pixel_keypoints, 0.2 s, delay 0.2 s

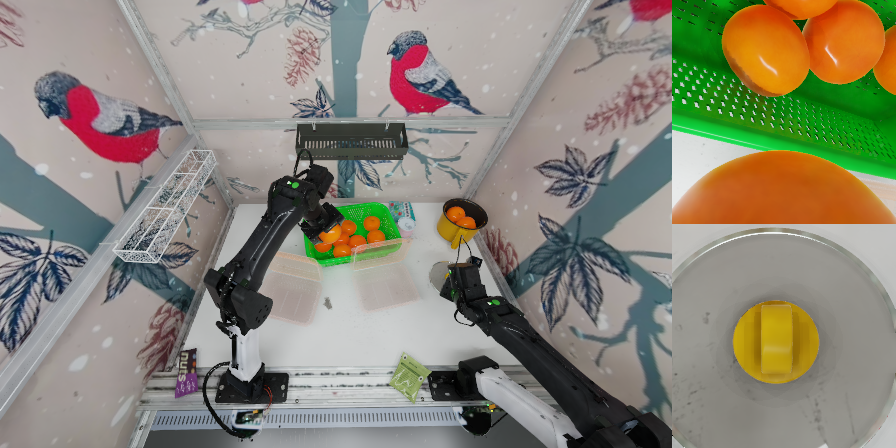R 397 206 733, 35 1 94, 88 36 -33, 44. L -21 23 698, 30 41 86, 75 -66 5, 71. Camera 804, -1 -64 -77

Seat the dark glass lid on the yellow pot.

R628611499612588496629599501 L491488588515496565500522574
